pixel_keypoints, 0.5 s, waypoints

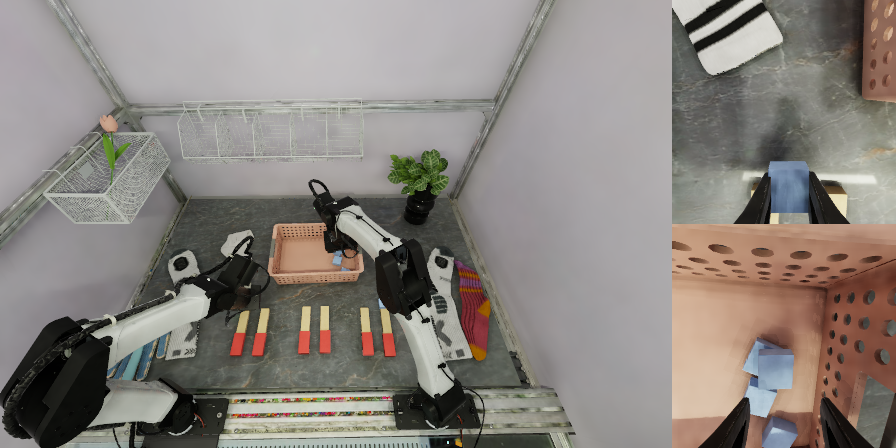R 21 82 880, 10 45 89, 99 -14 -4, 52. L -257 224 785, -1 29 96, 100 -3 2, 26. Camera 790, 0 -64 -77

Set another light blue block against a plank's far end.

R500521500493532514516530507 L396614524415612521408613522
